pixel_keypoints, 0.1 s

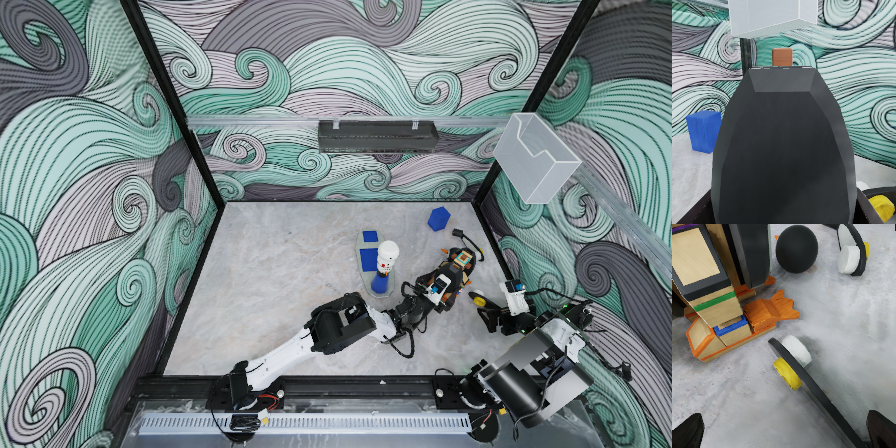R 483 250 825, -19 -14 97, 97 -18 17, 98. L 345 180 855, 72 -60 34, 68 56 -47, 78. Camera 869, 0 -66 -75

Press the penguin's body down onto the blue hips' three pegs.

R693653500640631499676617501 L586627504617597516601579493
